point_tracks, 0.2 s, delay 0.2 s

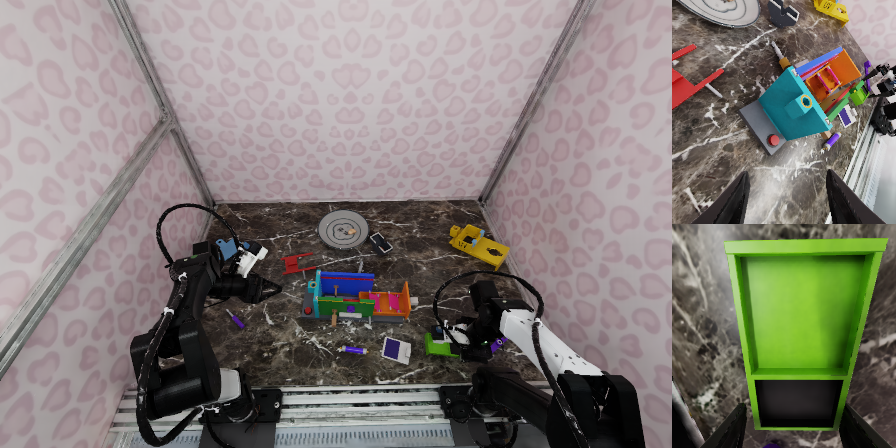R 358 350 823, -9 65 76, 11 -75 66, 60. L -173 171 789, 78 18 60, 60 7 -80, 57. Camera 874, 0 -66 -75
0: (481.9, 331.5, 0.732)
1: (464.7, 362.1, 0.797)
2: (459.7, 333.1, 0.849)
10: (228.4, 284.6, 0.717)
11: (278.9, 290.4, 0.759)
12: (266.7, 283.6, 0.820)

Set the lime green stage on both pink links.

0: (481.0, 330.7, 0.737)
1: (464.1, 361.2, 0.801)
2: (459.5, 332.3, 0.854)
10: (228.5, 284.6, 0.717)
11: (279.0, 290.4, 0.758)
12: (266.7, 283.5, 0.821)
